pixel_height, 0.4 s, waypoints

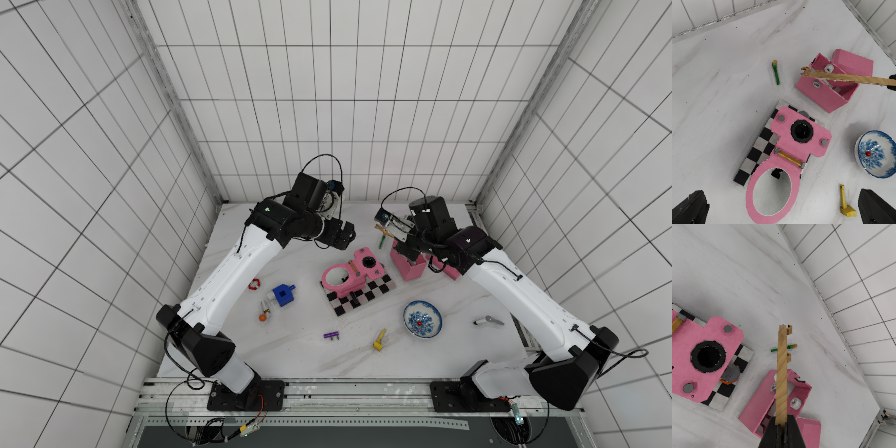R 167 587 458, -28 68 68, 53 -48 70, 5. L 2 557 447, 49 74 46, 81 -19 -56, 93. Camera 882, 0 76 64, 100 0 0

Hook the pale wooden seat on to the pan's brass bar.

R409230319533486467495 L336230326485456489501
